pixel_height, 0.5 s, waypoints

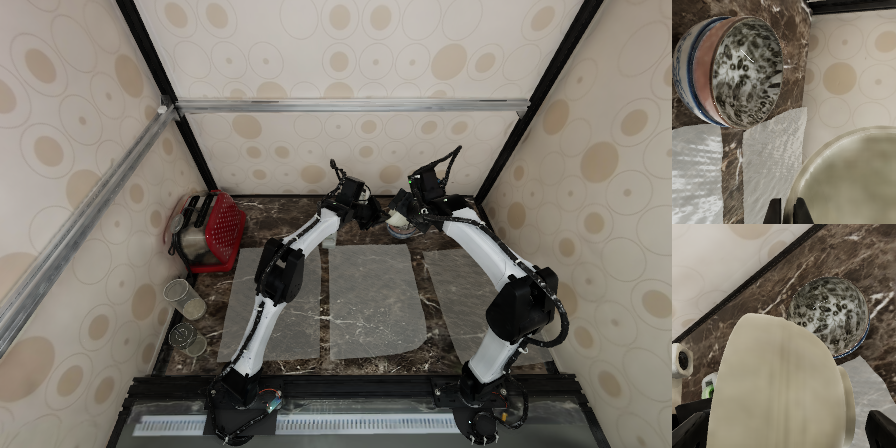R 221 653 585, -8 75 66, 80 44 -40, 88. L 173 713 612, 85 48 23, 47 -88 10, 8. Camera 881, 0 77 63, 100 0 0

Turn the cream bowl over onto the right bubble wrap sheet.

R406212221499500500440 L387217168500500500492
